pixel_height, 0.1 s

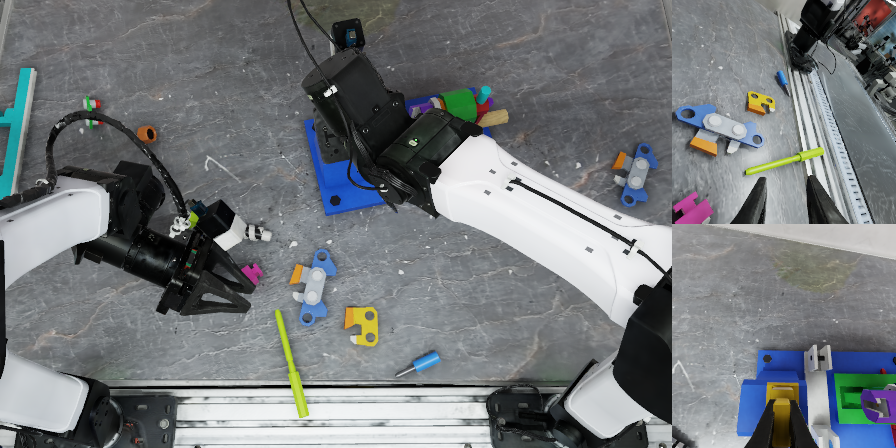R 23 646 370, -16 71 69, 97 -1 23, 10. L -110 720 149, 88 36 -32, -10 -53 -84, 30. Camera 815, 1 95 32, 100 -1 0

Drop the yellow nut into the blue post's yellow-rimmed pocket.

R347111163501500500497 L242295094500500500501
